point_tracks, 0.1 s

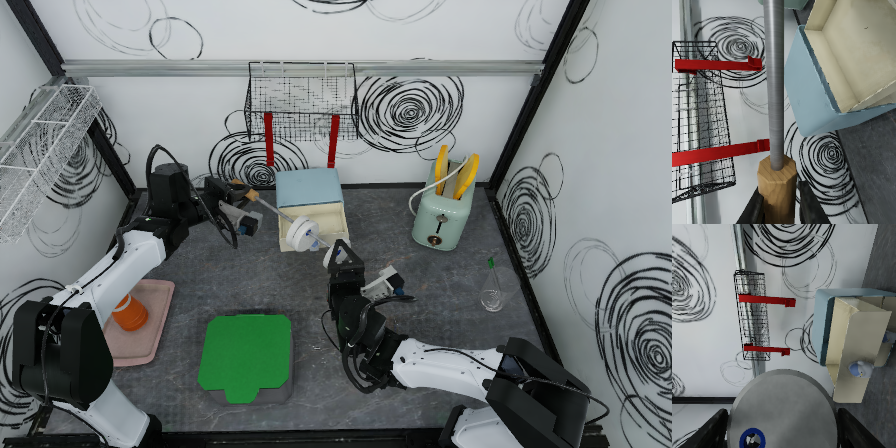R 7 67 785, -14 -78 61, -4 62 78, 74. L -204 -70 867, 61 -33 72, -24 79 56, 22. Camera 895, 1 -63 -77
0: (349.4, 311.1, 0.712)
1: (340.6, 243.7, 0.748)
2: (338.7, 269.3, 0.821)
10: (198.9, 208.6, 0.780)
11: (244.4, 200.4, 0.879)
12: (246.4, 184.8, 0.855)

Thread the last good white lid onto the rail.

0: (346.7, 308.4, 0.719)
1: (337.5, 244.0, 0.762)
2: (336.4, 266.0, 0.824)
10: (198.9, 208.5, 0.780)
11: (244.9, 196.4, 0.872)
12: (245.8, 189.0, 0.861)
